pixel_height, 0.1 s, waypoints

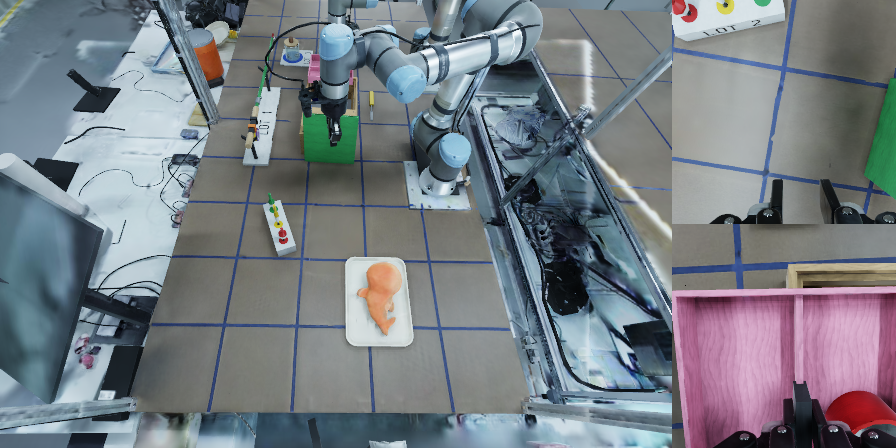R 21 824 1310, 0 100 0, -3 0 -100, 11. L 11 677 682, -1 100 0, -18 0 98, 28. Camera 1014, 3 87 48, 100 -3 0

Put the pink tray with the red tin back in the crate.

R335078185500499500489 L333139336500500500499
